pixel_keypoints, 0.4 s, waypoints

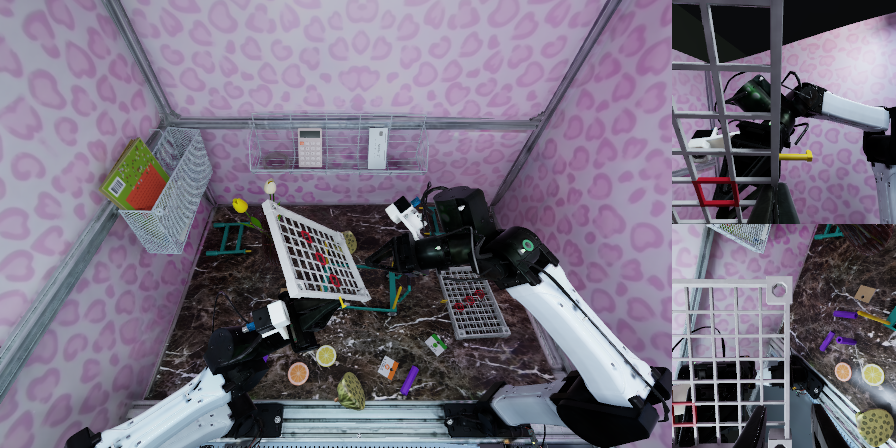R 77 75 567, -85 22 47, 51 24 82, 28. L 1 129 487, 81 -50 -30, 35 82 -45, 3. Camera 886, -1 -63 -77

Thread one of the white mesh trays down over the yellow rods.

R590541512525554516534558507 L447657503502621502498606498
